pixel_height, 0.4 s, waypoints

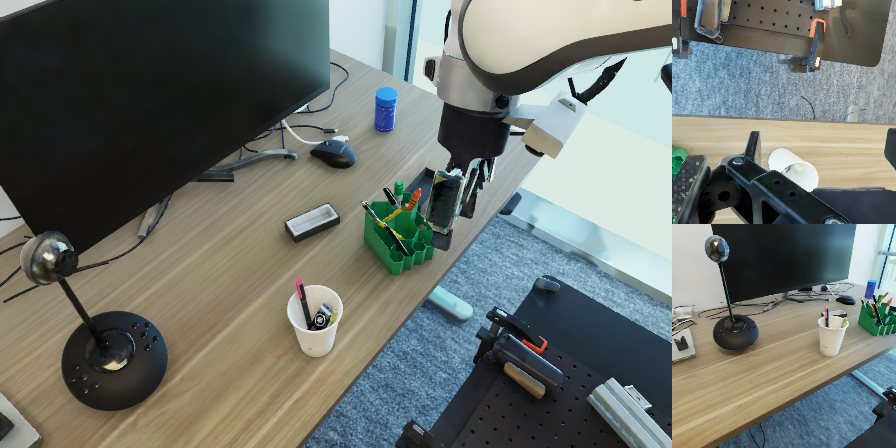R 144 500 427, -6 95 -30, -51 -29 -81, 89. Camera 842, 0 75 66, 100 0 0

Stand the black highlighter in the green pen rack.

R422236319506504499456
